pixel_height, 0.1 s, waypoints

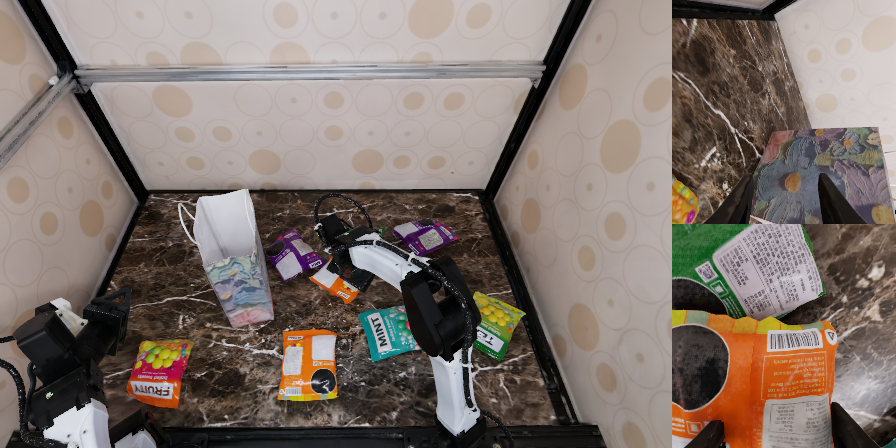R 50 831 523, 13 93 34, 82 9 -56, 68. L -432 680 360, -3 41 91, 34 -85 39, 45. Camera 884, 0 77 64, 100 0 0

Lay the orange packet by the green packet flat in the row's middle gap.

R352272113504500503497 L123303205499501500501
